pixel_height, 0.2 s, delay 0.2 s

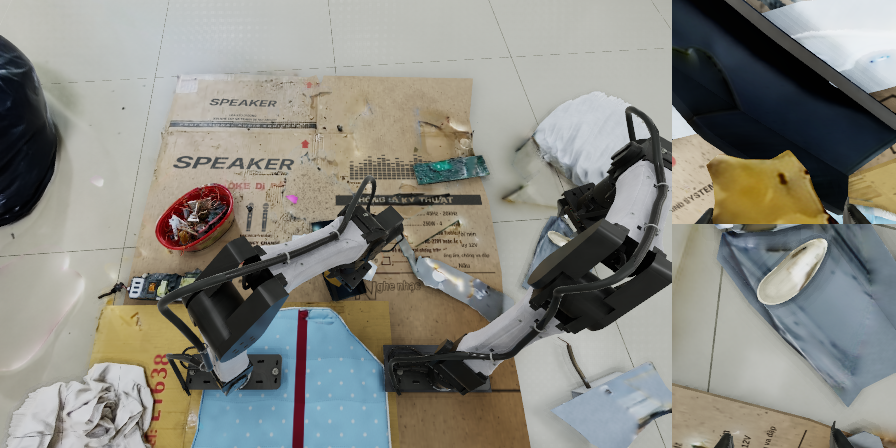R 510 688 298, 12 99 3, 30 -1 -95, 45. L -4 759 215, -21 98 4, 74 18 -65, 59. Camera 834, -1 92 40, 100 1 0

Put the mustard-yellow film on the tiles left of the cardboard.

R569224146500500500501 L343266099499501489494
